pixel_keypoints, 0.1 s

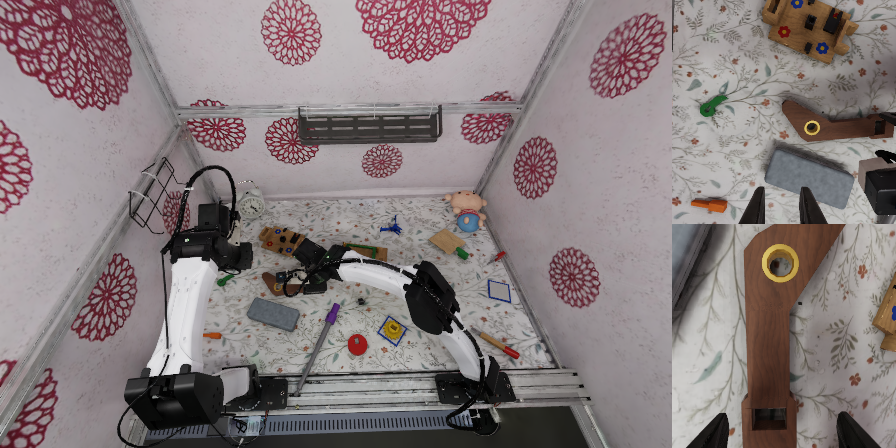R -93 182 905, -36 36 86, -11 -93 34, 61. L -258 94 756, 0 21 98, 100 -2 0, 21. Camera 891, -1 -64 -77

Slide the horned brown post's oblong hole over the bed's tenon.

R482576510473608508471567512 L389544500412551500400552500
